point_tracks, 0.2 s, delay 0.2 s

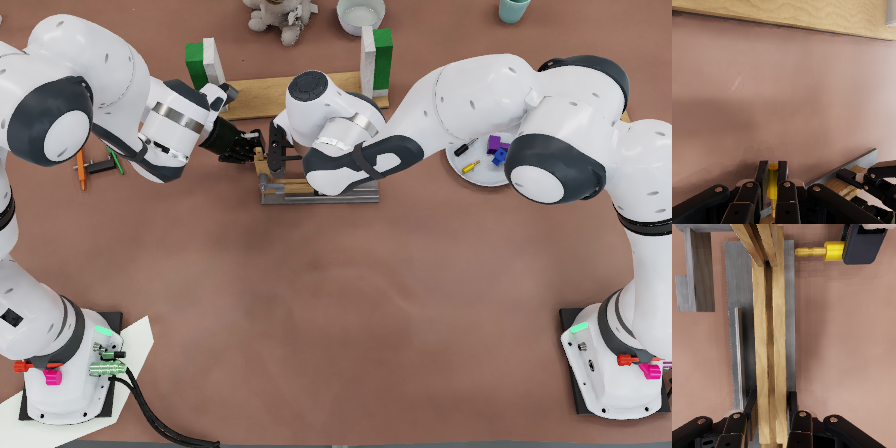R -30 -86 1369, 2 42 91, -1 -91 42, 28. L -158 -144 1389, 65 30 69, 76 -29 -59, 11. Camera 1232, -1 -41 -91
0: (320.1, 156.7, 1.260)
1: (322.4, 194.6, 1.359)
2: (322.2, 175.4, 1.379)
10: (223.0, 137.9, 1.306)
11: (269.8, 156.9, 1.380)
12: (260.2, 161.8, 1.399)

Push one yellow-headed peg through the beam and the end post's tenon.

0: (319.9, 156.8, 1.261)
1: (322.1, 194.0, 1.360)
2: (321.9, 175.9, 1.379)
10: (223.0, 137.9, 1.306)
11: (268.1, 157.7, 1.384)
12: (261.9, 160.8, 1.395)
